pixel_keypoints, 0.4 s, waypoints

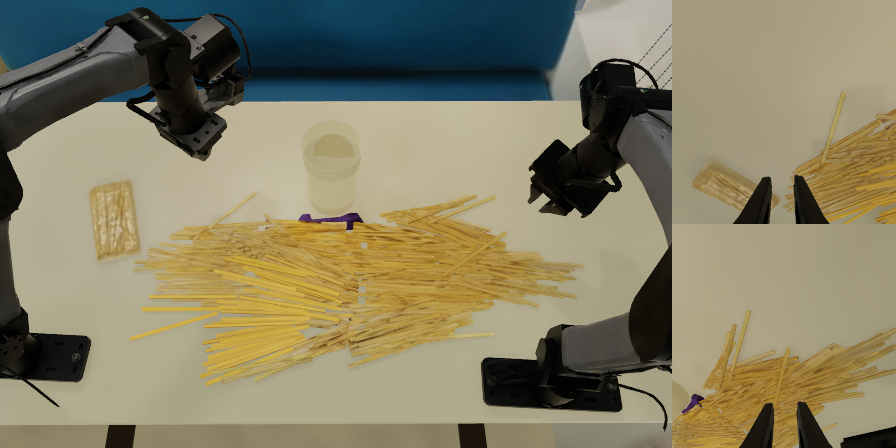R 312 -35 837, -15 35 92, 71 69 -15, 19. L -220 -118 884, -1 40 91, 81 54 -23, 18. Camera 850, 0 -46 -89

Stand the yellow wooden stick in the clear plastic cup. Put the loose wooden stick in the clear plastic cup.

R723435580672481561685506558 L406351569418435549402413553
